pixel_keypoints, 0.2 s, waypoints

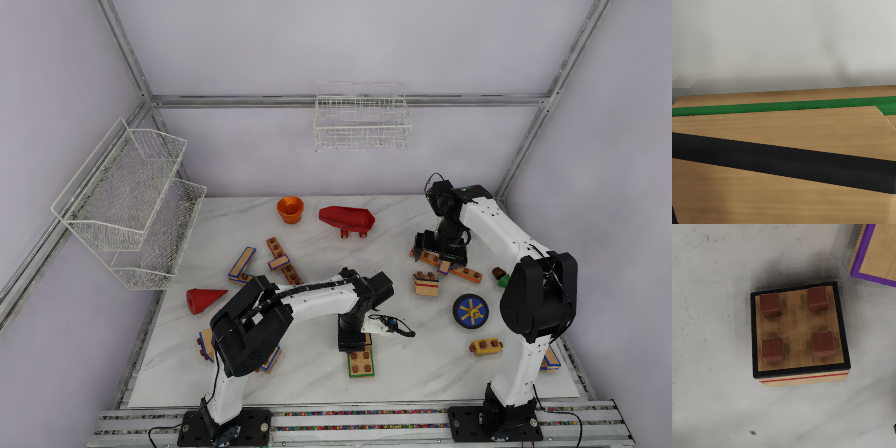R 266 105 882, -6 64 76, 97 23 -12, 87. L 36 298 859, -3 65 76, 2 76 -65, 70. Camera 878, 0 -65 -76

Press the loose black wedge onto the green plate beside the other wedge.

R607520540576563519617572522 L517634487515688491514642486
